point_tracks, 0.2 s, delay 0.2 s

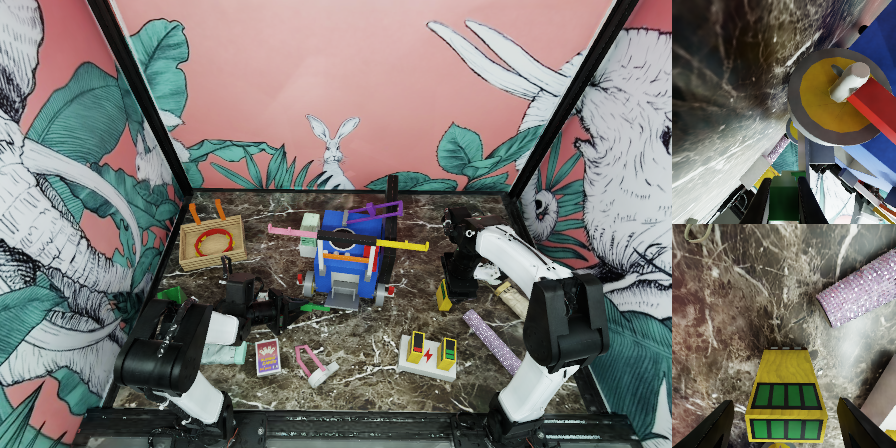R 303 164 895, 4 63 78, -2 78 -63, 73. L -86 215 901, 83 -1 56, 10 -98 -16, 18. Camera 888, 1 -63 -77
0: (464.2, 262.4, 0.802)
1: (449.6, 271.8, 0.924)
2: (456.3, 304.0, 0.866)
10: (259.4, 313.4, 0.833)
11: (303.8, 299.5, 0.898)
12: (302.6, 313.2, 0.904)

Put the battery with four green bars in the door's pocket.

0: (463.2, 263.1, 0.807)
1: (448.9, 273.1, 0.929)
2: (455.9, 304.9, 0.869)
10: (259.3, 312.9, 0.834)
11: (303.2, 301.2, 0.900)
12: (302.5, 310.2, 0.904)
